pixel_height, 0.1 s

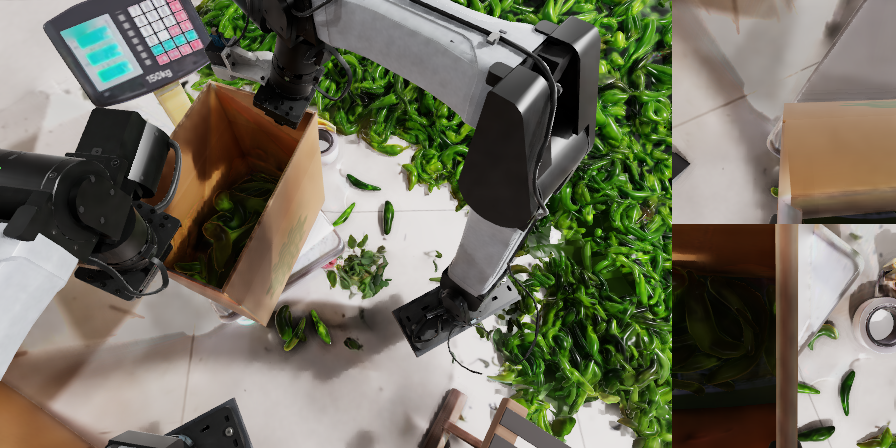R -89 464 368, -29 95 11, 36 1 93, 4. L -253 463 136, -28 96 10, 39 2 92, 4. Camera 830, -1 93 38, 100 1 0

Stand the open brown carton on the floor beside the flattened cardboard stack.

R279113377500500502496 L137259379502497504496
